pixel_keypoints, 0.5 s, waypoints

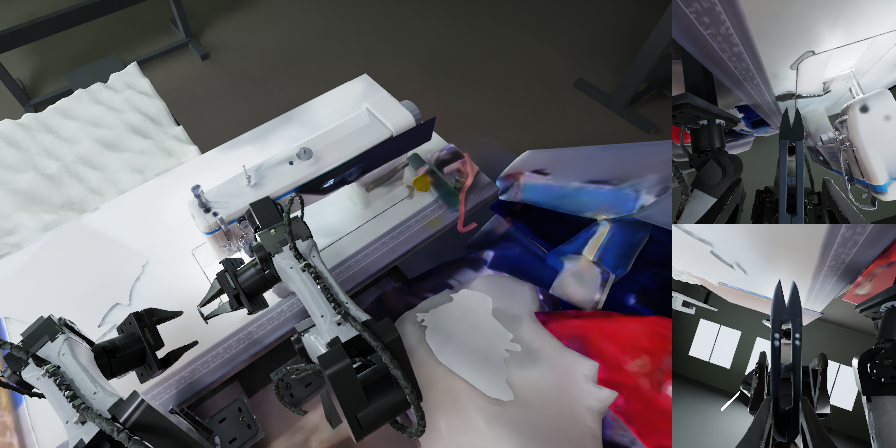R -220 147 737, -82 55 18, 52 84 -18, 21. L -264 184 744, 56 -13 82, -51 -83 21, 56. Camera 862, -2 -54 -84

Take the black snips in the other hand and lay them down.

R427573500368614498377641500 L300683542354619535371671540
